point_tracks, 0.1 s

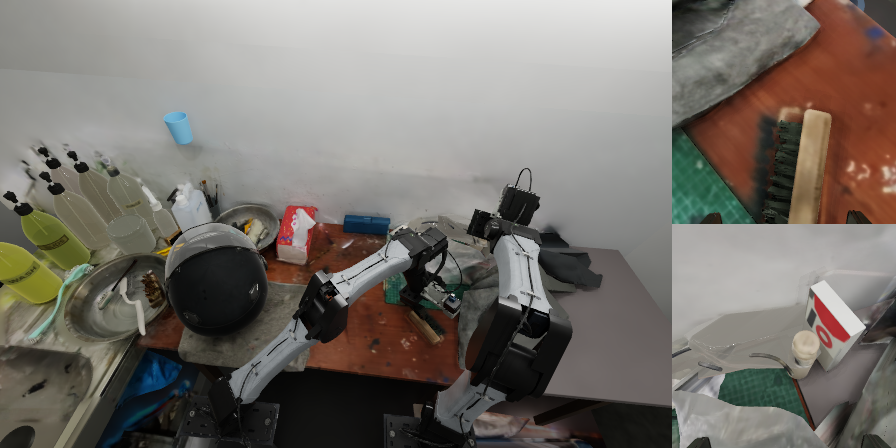R 423 7 815, 31 -8 95, 91 32 -27, 72. L 252 229 806, 40 81 43, -76 56 -34, 62. Camera 837, 3 -68 -73
0: (499.6, 231.1, 0.702)
1: (473.1, 221.2, 0.828)
2: (508.2, 231.8, 0.803)
10: (416.3, 276.0, 0.754)
11: (419.1, 318.6, 0.792)
12: (438.6, 298.8, 0.820)

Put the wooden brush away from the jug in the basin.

0: (499.6, 231.1, 0.702)
1: (472.9, 221.2, 0.828)
2: (508.3, 231.9, 0.803)
10: (416.4, 280.9, 0.770)
11: (418.2, 322.7, 0.807)
12: (437.5, 303.2, 0.836)
